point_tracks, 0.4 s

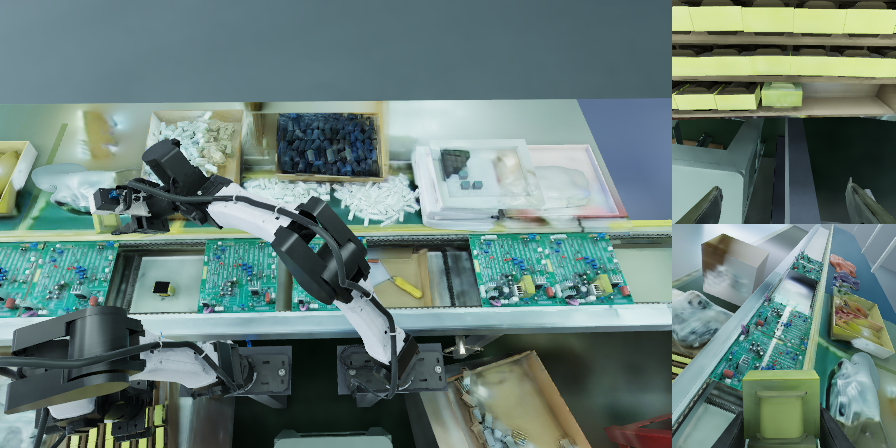R -422 -8 746, -94 30 19, -27 -95 15, 43. L -404 402 850, 5 48 88, -18 -86 48, 76. Camera 872, 1 -48 -88
0: (169.1, 200.7, 0.723)
1: (118.6, 235.7, 0.742)
2: (112.6, 204.4, 0.751)
10: (121.3, 404.6, 0.745)
11: (151.6, 385.2, 0.873)
12: (149.4, 433.2, 0.827)

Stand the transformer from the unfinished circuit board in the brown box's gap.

0: (162.6, 237.4, 0.753)
1: (104.0, 273.1, 0.727)
2: (98.9, 263.7, 0.727)
10: (86.1, 396.9, 0.640)
11: (113.8, 372.1, 0.766)
12: (113.0, 426.4, 0.728)
